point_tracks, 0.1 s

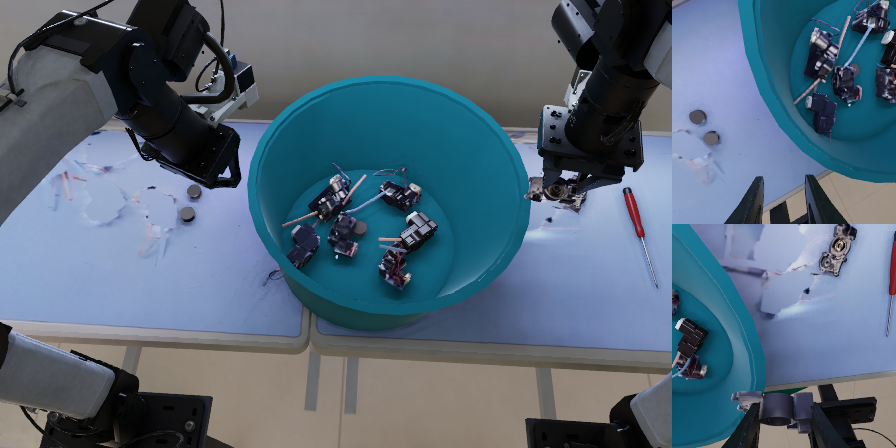R 274 -50 635, 2 52 86, 97 19 -14, 35. L -141 -62 662, 28 34 90, 84 36 -40, 31. Camera 719, -3 -47 -88
0: (604.5, 112.6, 0.533)
1: (539.8, 178.1, 0.639)
2: (587.2, 186.3, 0.631)
10: (170.0, 125.6, 0.554)
11: (239.3, 181.3, 0.651)
12: (208.5, 168.0, 0.672)

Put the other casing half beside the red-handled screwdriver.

0: (644.3, 134.7, 0.560)
1: (590.9, 205.9, 0.655)
2: (607.6, 208.2, 0.653)
10: (235.4, 128.2, 0.560)
11: (276.7, 190.5, 0.662)
12: (252.0, 164.9, 0.680)
